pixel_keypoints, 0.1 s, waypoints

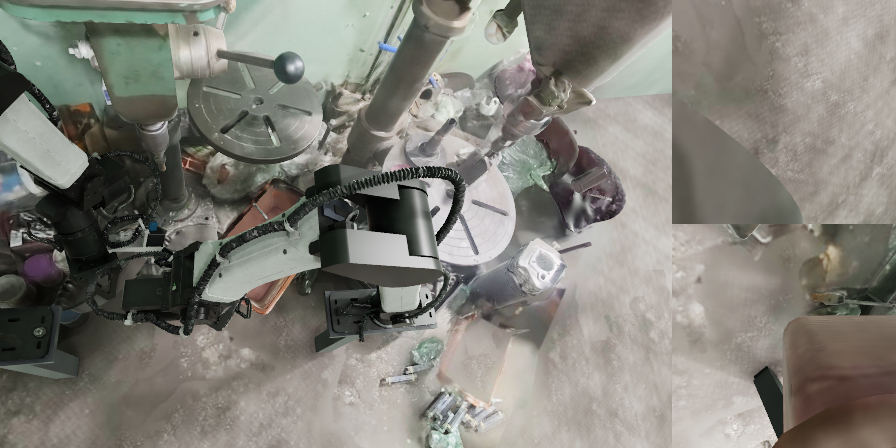R -188 117 713, -10 11 99, 51 -85 14, 5. L -395 117 700, 3 82 56, 58 44 -68, 7. Camera 1100, 27 -40 -88

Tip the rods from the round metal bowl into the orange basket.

R409568482420573488426558485 L255525503276604522273592512
